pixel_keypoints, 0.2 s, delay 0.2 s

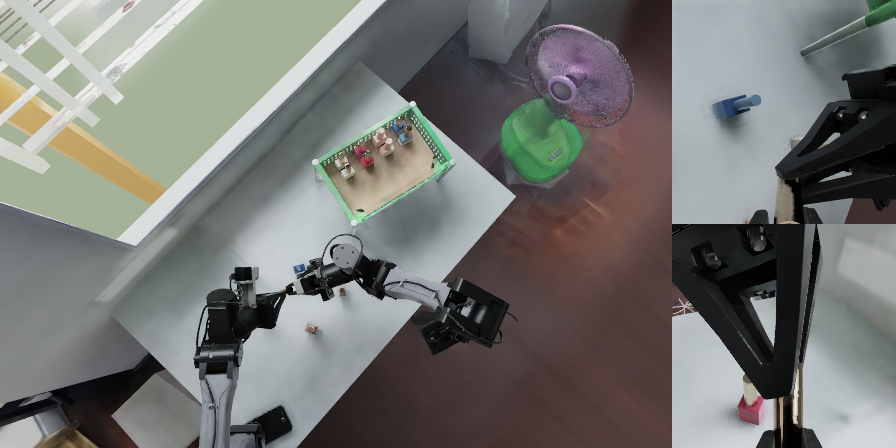R -106 159 1160, -92 34 19, -33 -94 8, 14. L -138 172 1133, 55 -37 75, 79 -6 -60, 19. Camera 1322, 0 -17 -99

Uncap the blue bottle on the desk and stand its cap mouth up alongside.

R502573500458602501455591500 L407645499447606502438605497
